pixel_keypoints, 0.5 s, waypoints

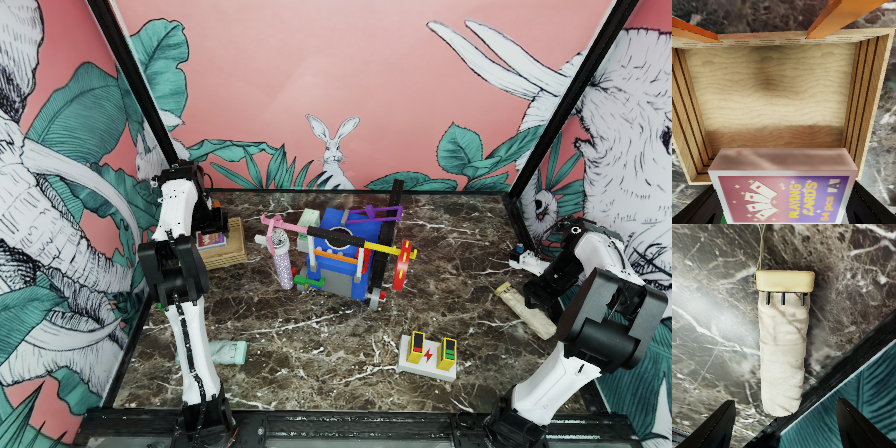R 517 186 881, 0 64 77, 82 -43 37, 71. L -357 37 984, -2 57 82, 97 -19 15, 81. Camera 888, 1 -63 -77

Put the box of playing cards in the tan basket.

R724571500689623498712594501 L362483509390514508358524508
